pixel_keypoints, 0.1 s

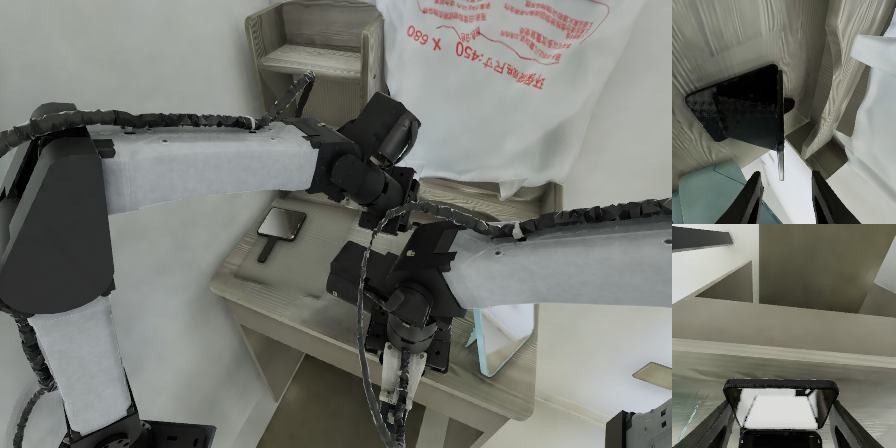R 103 191 517, 9 58 81, -95 -20 25, 67. L 122 -15 575, 57 27 78, 30 -95 10, 37. Camera 555, -4 -71 -71

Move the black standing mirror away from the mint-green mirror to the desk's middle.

R575648500584697510553684490 L548462535584475528576517529
